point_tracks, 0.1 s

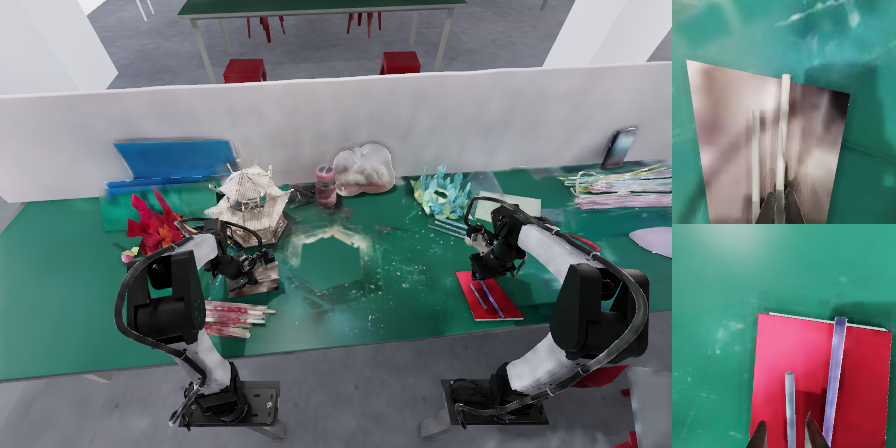R 399 147 850, -6 55 83, 97 -16 17, 19. L -243 167 896, 36 48 80, 33 74 -59, 3. Camera 825, -1 -63 -78
0: (499.9, 256.5, 0.750)
1: (472.1, 277.6, 0.847)
2: (484.3, 275.0, 0.854)
10: (227.7, 265.8, 0.800)
11: (254.6, 284.0, 0.890)
12: (253.2, 277.3, 0.903)

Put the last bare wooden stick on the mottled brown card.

0: (502.9, 251.6, 0.738)
1: (474.7, 271.7, 0.838)
2: (487.3, 268.8, 0.844)
10: (229.0, 270.2, 0.811)
11: (255.7, 288.1, 0.899)
12: (254.6, 282.5, 0.911)
